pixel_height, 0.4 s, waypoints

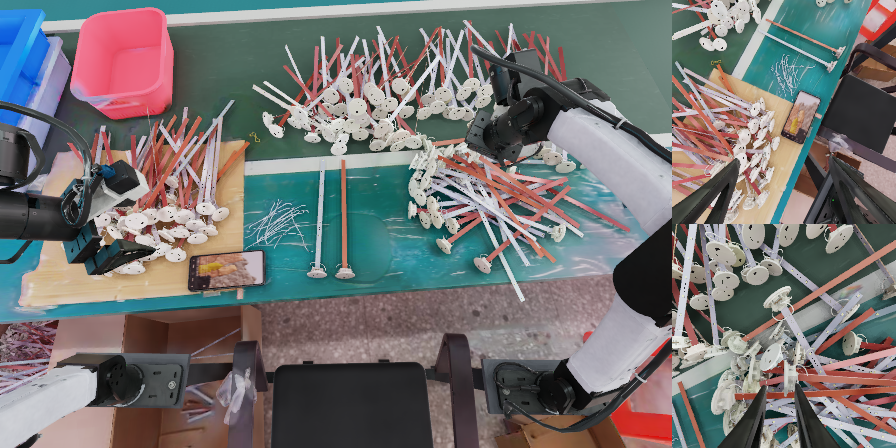R 297 595 413, 2 93 37, 91 14 -38, 26. L -314 490 194, 46 85 24, 49 -1 -87, 91. Camera 708, 0 93 37, 100 0 0

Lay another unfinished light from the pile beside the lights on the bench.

R476152101497499501501 L136226218500500500501
